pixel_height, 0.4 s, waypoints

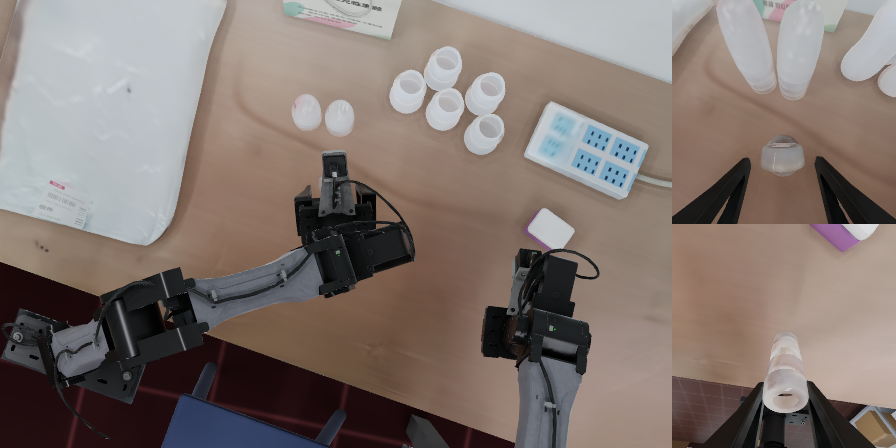R 246 1309 -43, -1 100 -1, 99 1 -12, 44. L -4 1371 168, -5 74 67, 100 2 6, 69. Camera 1412, 0 100 9, 100 0 0

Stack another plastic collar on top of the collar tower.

R511333101500500499489 L334188031498501500501
